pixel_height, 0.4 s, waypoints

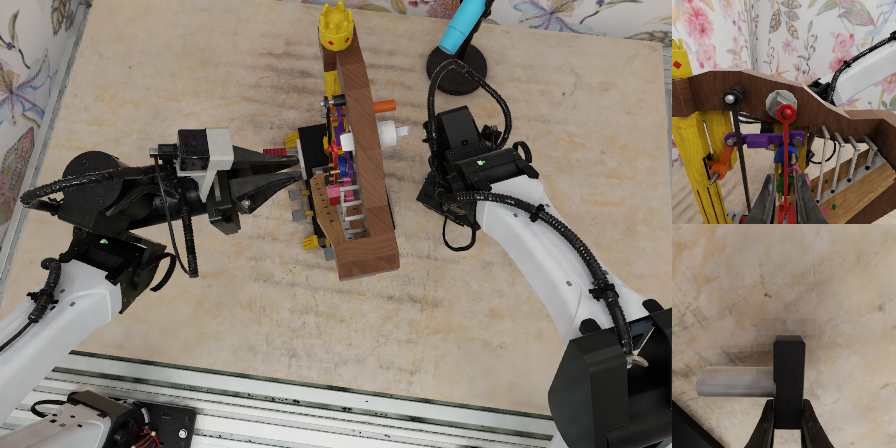R 183 726 227, 11 97 21, 88 1 -48, 18. L -54 478 187, 98 -6 20, 20 0 -98, 14. Camera 764, -1 97 25, 100 1 0

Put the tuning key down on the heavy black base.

R445206019500498500486 L290169286500500500499
